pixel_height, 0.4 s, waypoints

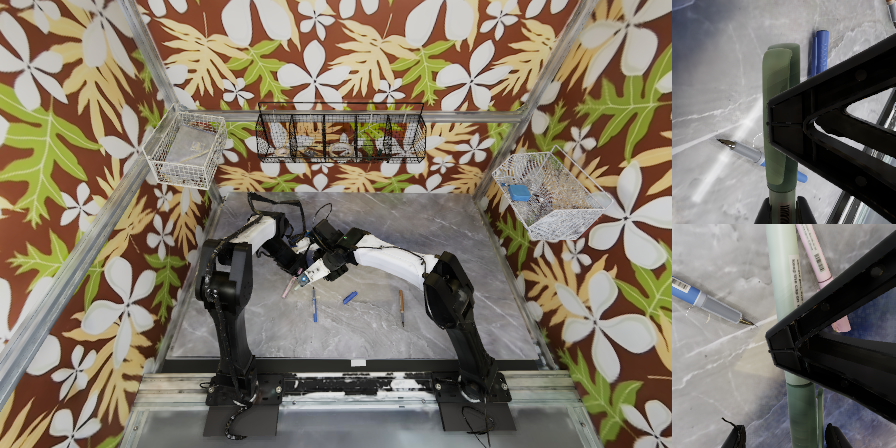R -38 784 445, -31 92 23, -57 -38 73, 38. L -89 791 421, 59 76 -27, 54 -62 -57, 10. Camera 884, 0 78 63, 100 0 0

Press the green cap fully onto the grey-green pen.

R348283070483517463499 L290269078515487527490
